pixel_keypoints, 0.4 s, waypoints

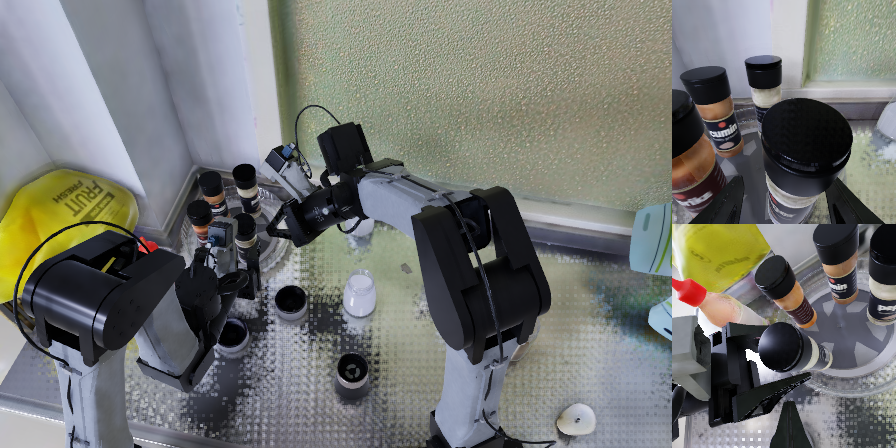R -101 9 839, -79 30 54, 44 -35 83, 0. L -164 35 888, 19 -67 72, 98 16 -11, 59. Camera 805, 0 -60 -80

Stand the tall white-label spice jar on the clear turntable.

R531477446466499464473491463 L373623440424546449375534450
